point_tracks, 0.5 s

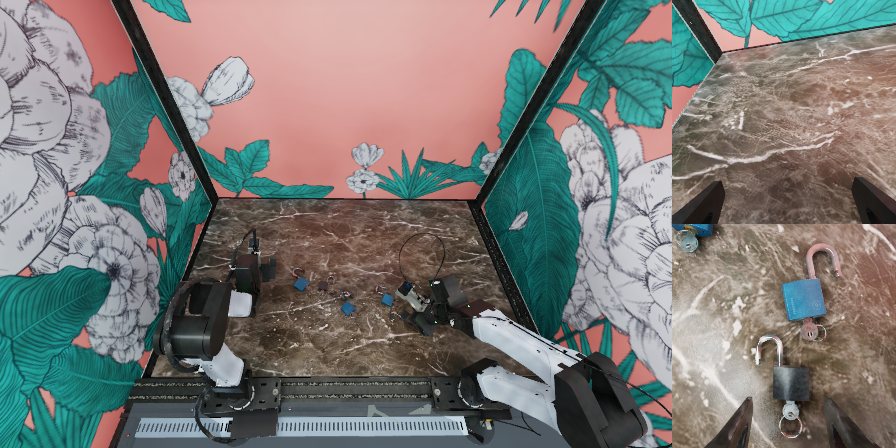R 234 282 849, -40 31 86, 64 -58 51, 51. L -275 122 935, -19 -38 91, 98 3 22, 91. Camera 875, 1 -64 -77
0: (439.8, 314.2, 0.746)
1: (405.7, 324.2, 0.831)
2: (417.2, 306.9, 0.867)
10: (252.3, 279.7, 0.827)
11: (272.0, 260.0, 0.947)
12: (238.3, 259.8, 0.923)

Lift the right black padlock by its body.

0: (435.5, 315.7, 0.766)
1: (402.5, 324.3, 0.853)
2: (413.9, 307.7, 0.888)
10: (252.3, 279.6, 0.827)
11: (272.0, 259.9, 0.947)
12: (238.2, 259.8, 0.923)
